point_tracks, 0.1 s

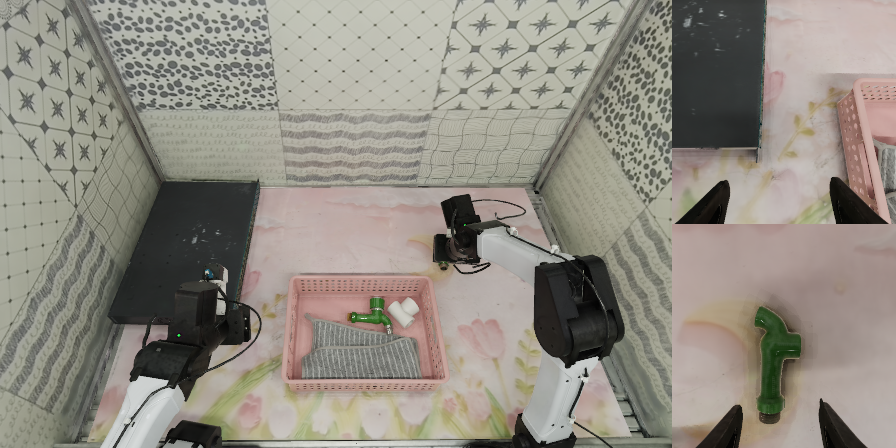R 293 74 1004, 10 19 98, 99 5 -11, 53. L -218 183 802, 5 -7 100, 100 -5 -6, 70. Camera 886, 1 -63 -78
0: (460.6, 246.5, 0.887)
1: (436.1, 252.2, 1.008)
2: (465.5, 253.9, 1.000)
10: (206.6, 334.5, 0.683)
11: (250.8, 313.1, 0.799)
12: (207.6, 314.5, 0.805)

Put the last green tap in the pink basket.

0: (458.6, 242.9, 0.890)
1: (431.8, 247.0, 1.011)
2: (460.8, 248.7, 1.007)
10: (206.6, 334.6, 0.683)
11: (250.9, 313.1, 0.799)
12: (207.3, 314.5, 0.805)
